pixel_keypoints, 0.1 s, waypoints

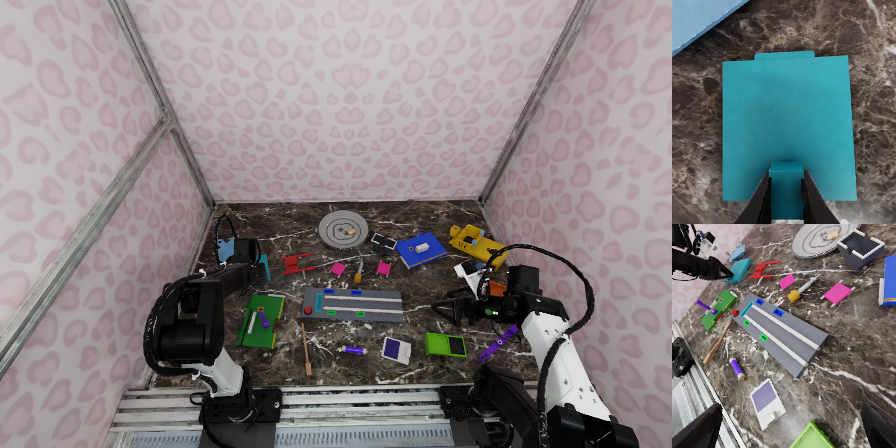R 286 203 765, -72 5 69, 68 -14 72, 95. L -274 177 961, -14 21 97, 96 -21 18, 22. Camera 874, 0 -66 -75

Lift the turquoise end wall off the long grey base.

R657624501598626501616604501 L413578505421578503416581507
